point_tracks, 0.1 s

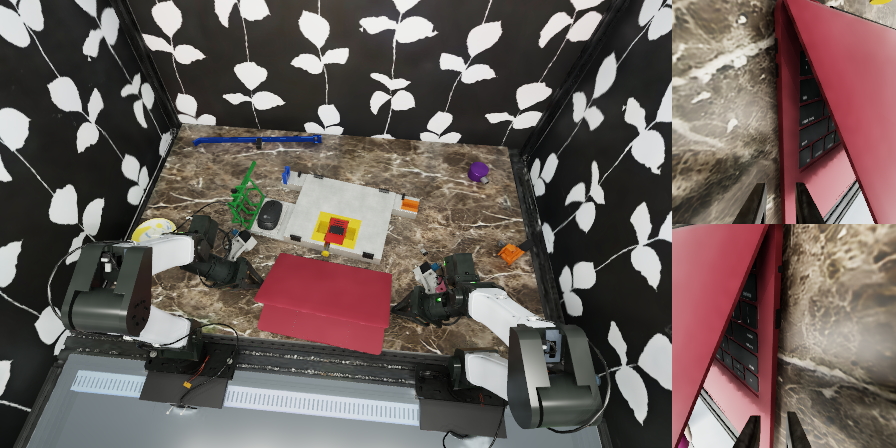R 151 211 906, -71 27 65, 68 51 54, 16. L -195 150 938, 70 40 59, 71 -24 -66, 17. Camera 909, 2 -54 -84
0: (443.5, 305.1, 0.828)
1: (394.3, 308.6, 0.896)
2: (403.1, 314.4, 0.915)
10: (215.3, 268.0, 0.866)
11: (262.2, 283.1, 0.925)
12: (253.8, 285.1, 0.950)

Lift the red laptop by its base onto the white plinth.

0: (438.1, 304.0, 0.837)
1: (390.1, 306.7, 0.906)
2: (398.8, 312.5, 0.925)
10: (221.2, 268.1, 0.876)
11: (267.2, 282.4, 0.936)
12: (258.7, 284.5, 0.960)
